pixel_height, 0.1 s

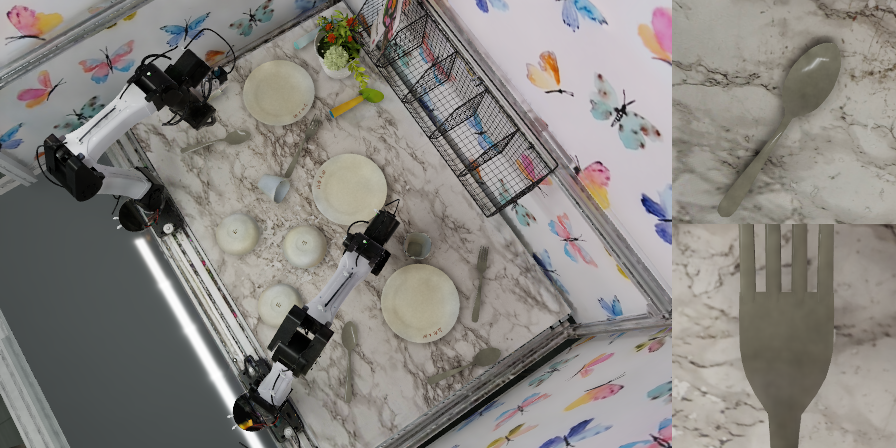R 81 1380 247, 9 99 14, 84 0 -54, 9. L -327 1257 581, 17 97 17, 71 0 -70, 43. Camera 1445, 0 97 23, 100 0 0

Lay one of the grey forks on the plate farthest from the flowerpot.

R368256066499501500491 L205115189500500500501
